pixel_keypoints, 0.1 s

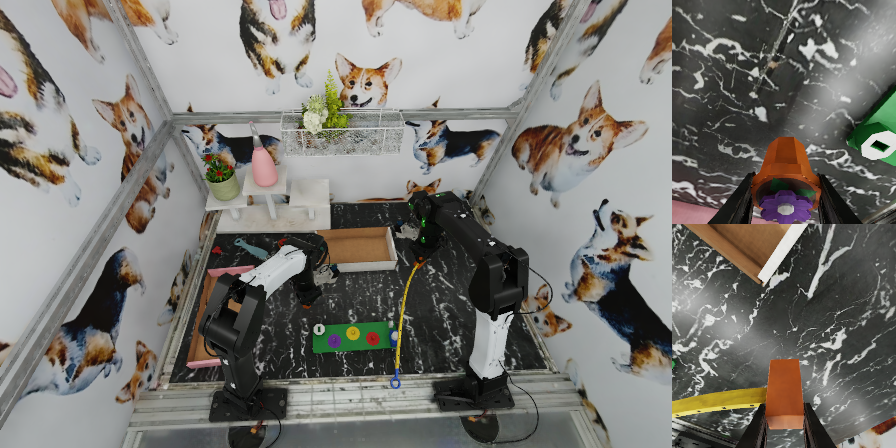R 280 111 902, 5 68 73, 73 -53 44, 24. L -94 235 882, -1 68 73, 51 63 -58, 41. Camera 895, 0 -65 -76

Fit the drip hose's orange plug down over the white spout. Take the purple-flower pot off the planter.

R583529470573570473578566460 L456569511462601528459595500
